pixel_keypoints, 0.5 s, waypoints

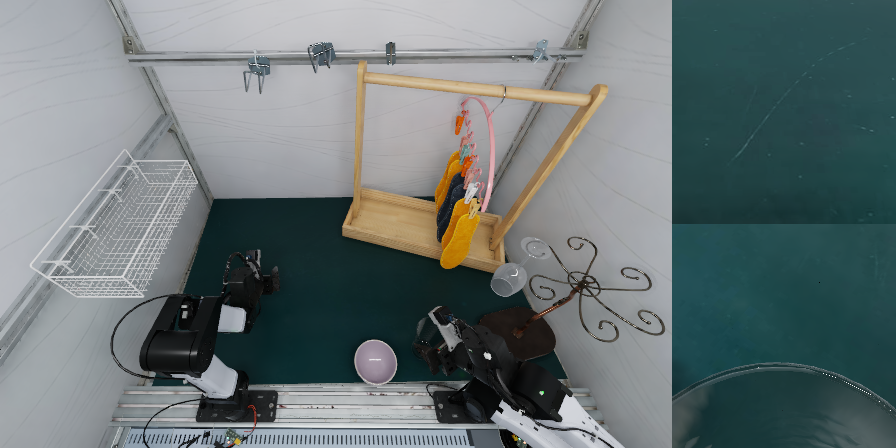R 246 291 738, -44 -7 90, 82 -44 37, 91. L -244 155 946, 2 -37 93, 100 -2 -3, 91. Camera 866, -1 -66 -75

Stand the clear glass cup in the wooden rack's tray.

R632703511579684511607650505 L416602500
